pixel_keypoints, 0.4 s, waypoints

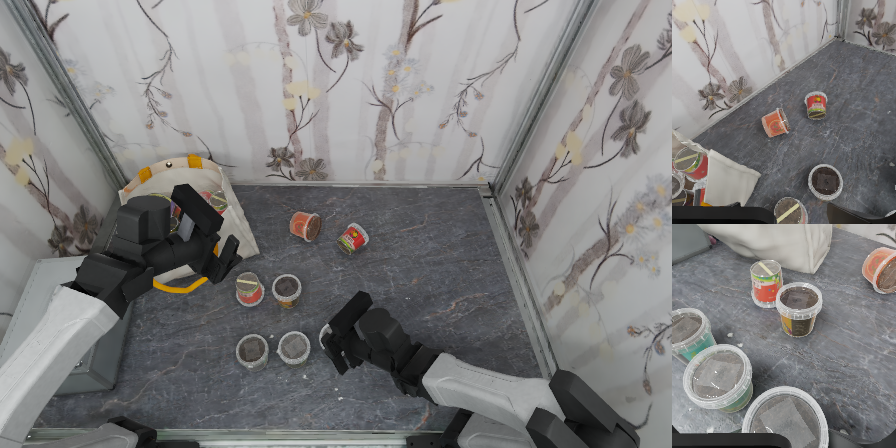R 5 258 860, -66 -10 75, 65 -57 50, 65. L -216 46 761, 52 -23 82, 72 63 -28, 74. Camera 895, 2 -62 -78

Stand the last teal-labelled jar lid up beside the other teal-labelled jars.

R545714504497698515511676492 L335566501405560501374513501
